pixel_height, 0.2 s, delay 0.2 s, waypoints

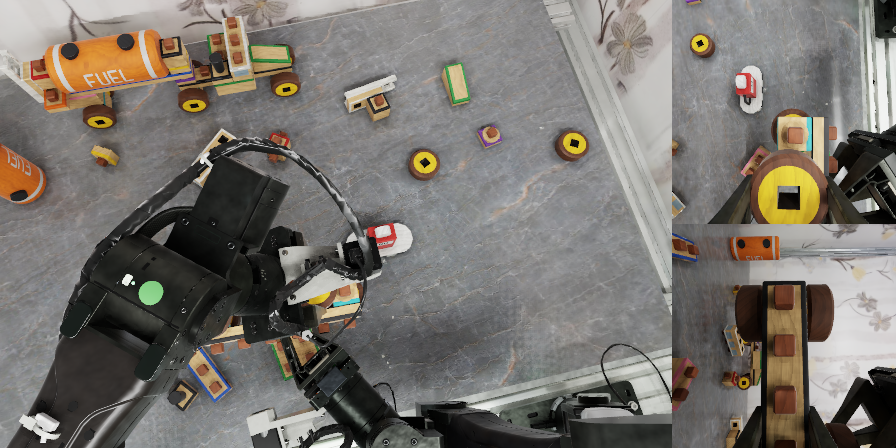R -57 585 29, -69 -1 72, 1 -100 0, 31. L -28 532 72, 46 89 8, 19 -1 -98, 51. Camera 759, 0 96 27, 100 0 0

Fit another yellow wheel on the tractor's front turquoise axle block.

R288331174500500499469 L313292240502500495459
